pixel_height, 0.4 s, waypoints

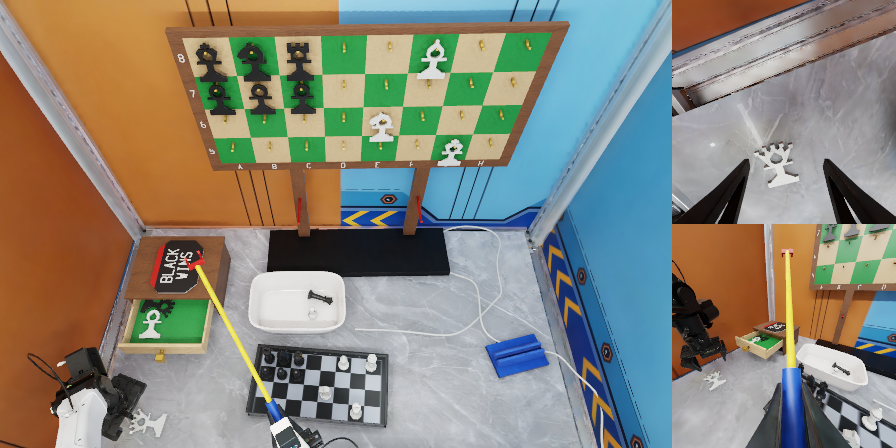R -120 907 196, -52 2 86, 85 -4 52, 18. L -477 1079 243, -10 99 12, 36 -7 93, 76. Camera 1129, -1 82 57, 100 1 0

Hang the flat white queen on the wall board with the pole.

R276414222500500500482 L126408053502500501501
